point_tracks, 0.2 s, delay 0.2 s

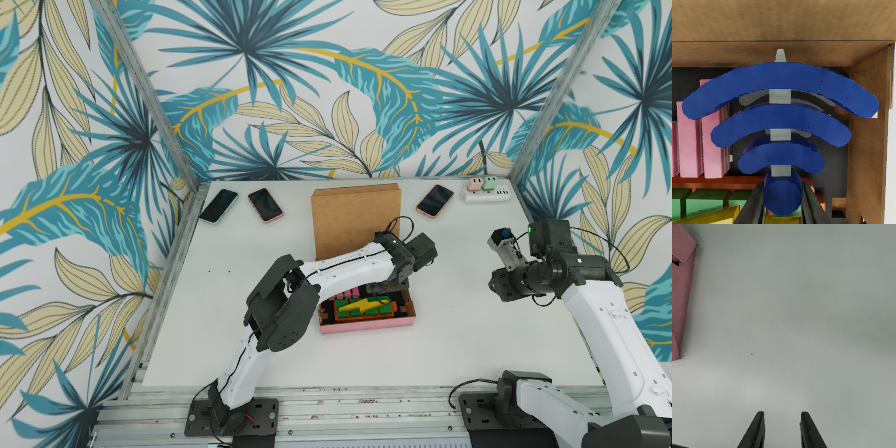R 373 138 762, -9 25 96, 96 -22 15, 22. L 117 151 870, -4 28 96, 99 -8 6, 23. Camera 859, -2 -62 -78
0: (532.6, 279.2, 0.646)
1: (489.7, 286.3, 0.758)
2: (506.1, 281.7, 0.765)
10: (389.3, 275.1, 0.755)
11: (388.7, 280.5, 0.871)
12: (372.5, 282.0, 0.869)

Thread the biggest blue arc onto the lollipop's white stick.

0: (532.6, 279.2, 0.646)
1: (489.9, 286.2, 0.758)
2: (505.9, 281.8, 0.765)
10: (387.3, 277.5, 0.787)
11: (386.9, 286.0, 0.900)
12: (373.6, 287.1, 0.898)
